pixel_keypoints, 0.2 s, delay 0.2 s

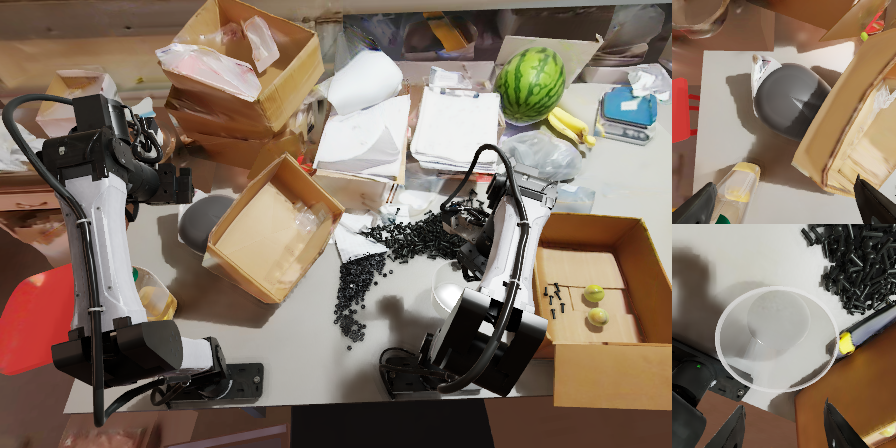R 285 92 768, 2 56 83, 82 -49 30, 52. L -318 -57 709, -2 9 100, 100 -5 3, 92. Camera 865, -2 -55 -83

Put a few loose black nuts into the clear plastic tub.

R589545533569607524589566537 L297435500360452500300457500
